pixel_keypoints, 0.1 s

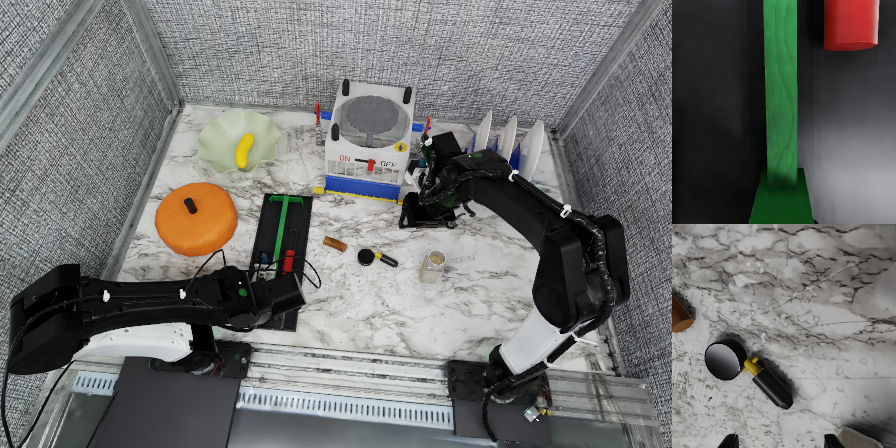R 167 -1 879, -34 39 85, 93 -1 37, 40. L -153 188 863, 1 22 98, 100 8 -3, 20. Camera 871, 1 -51 -86

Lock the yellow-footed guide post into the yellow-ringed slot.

R603467474562509475585496483 L419627500436628500426628500
